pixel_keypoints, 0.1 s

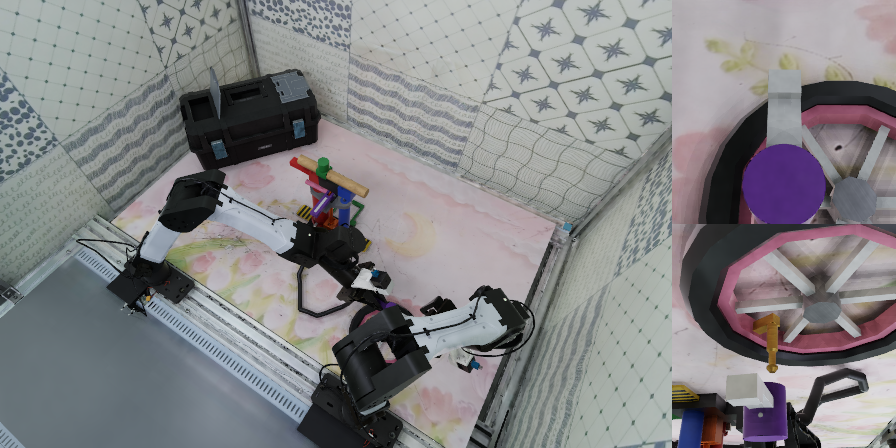R 174 215 855, -44 11 89, -67 62 -41, 63. L 103 186 930, 71 67 21, -54 71 -45, 16. Camera 964, 0 -55 -84

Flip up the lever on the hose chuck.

R619658500592625502567671498 L506570514539624519542614512
